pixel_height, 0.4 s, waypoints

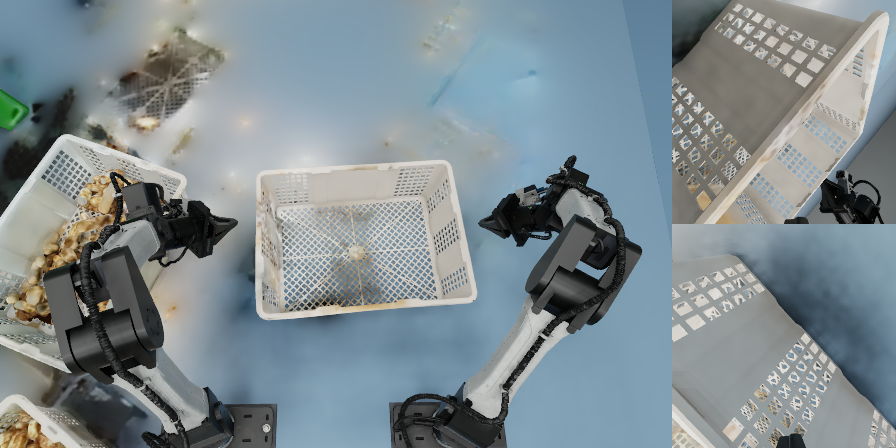R 353 912 357, -53 81 24, 57 55 -61, 0. L -215 847 329, 67 62 42, 23 -71 66, 0. Camera 1059, 1 93 36, 100 -1 0

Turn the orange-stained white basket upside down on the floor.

R462230062498510528500 L252238078489497502500
